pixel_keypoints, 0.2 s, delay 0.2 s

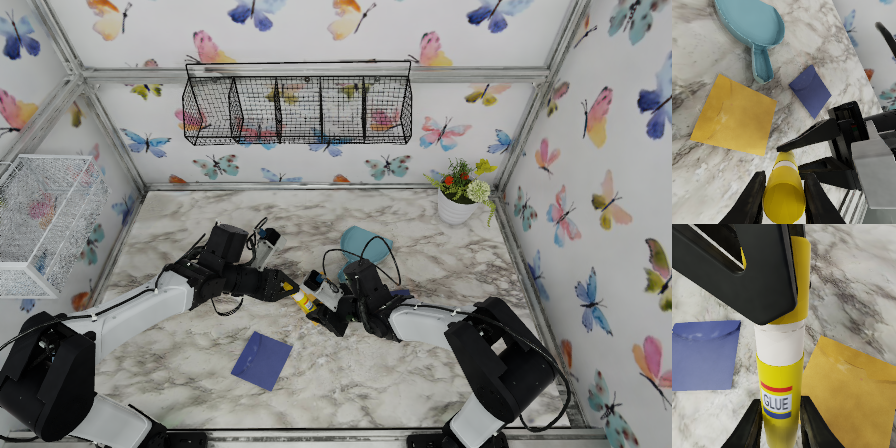R -51 199 869, -76 18 63, 38 -67 64, 24. L -101 138 833, 75 22 63, 64 3 -77, 25. Camera 876, 0 -64 -77

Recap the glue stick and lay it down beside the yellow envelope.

R519626500476633509480623491 L410589510460600521456598497
